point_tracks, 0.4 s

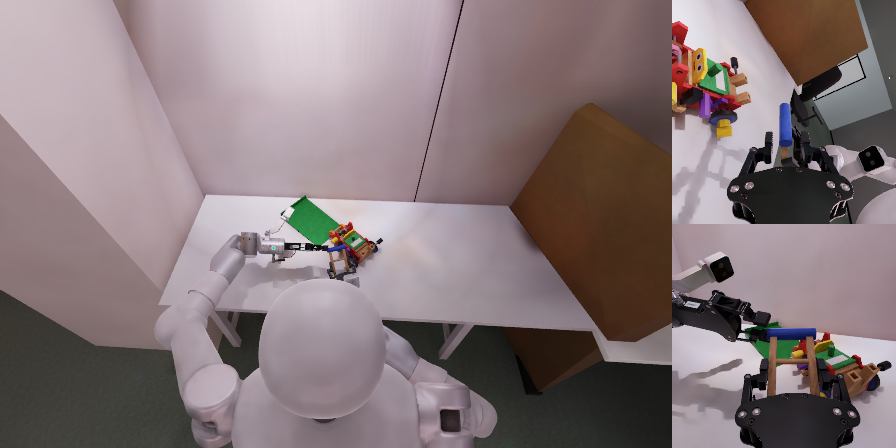R 15 142 1135, -25 -78 57, 97 -20 15, 57. L -44 84 1145, 99 5 12, 13 -12 -98, 32. Camera 1109, -1 -63 -78
0: (349.7, 296.3, 1.067)
1: (329.6, 267.4, 1.130)
2: (350.9, 262.6, 1.141)
10: (288.9, 246.5, 1.130)
11: (324.1, 247.7, 1.119)
12: (322.8, 248.5, 1.170)

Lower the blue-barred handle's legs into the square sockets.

0: (349.4, 296.3, 1.066)
1: (331.0, 266.8, 1.130)
2: (349.0, 262.8, 1.139)
10: (294.7, 246.9, 1.132)
11: (330.0, 248.1, 1.120)
12: (328.4, 248.9, 1.173)
